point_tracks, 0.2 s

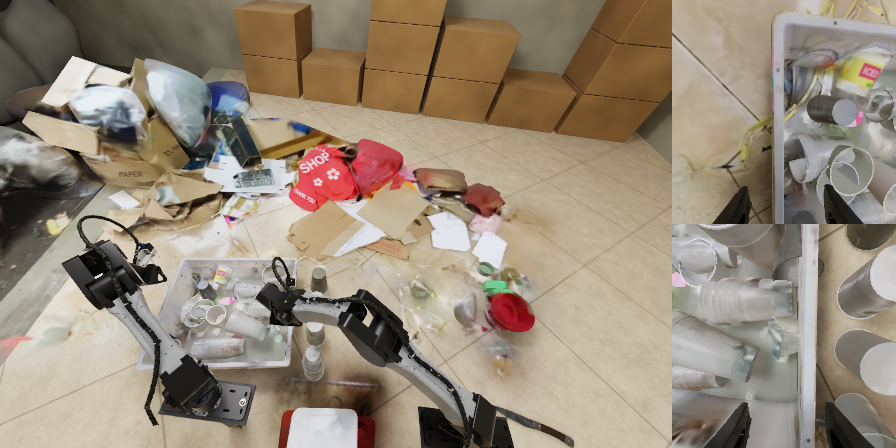R -171 312 924, -23 37 90, 97 13 20, 52. L -649 203 991, 13 39 91, 99 -14 -8, 51. Camera 1104, 3 -68 -73
0: (287.9, 313.7, 0.815)
1: (274.5, 315.5, 0.917)
2: (296.1, 316.8, 0.931)
10: (130.2, 272.5, 0.882)
11: (166.4, 278.8, 0.988)
12: (148.0, 281.3, 0.994)

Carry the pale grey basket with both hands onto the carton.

0: (287.3, 311.1, 0.795)
1: (274.3, 312.2, 0.898)
2: (296.4, 313.7, 0.911)
10: (126.1, 271.7, 0.857)
11: (163.9, 279.6, 0.961)
12: (145.2, 282.1, 0.968)
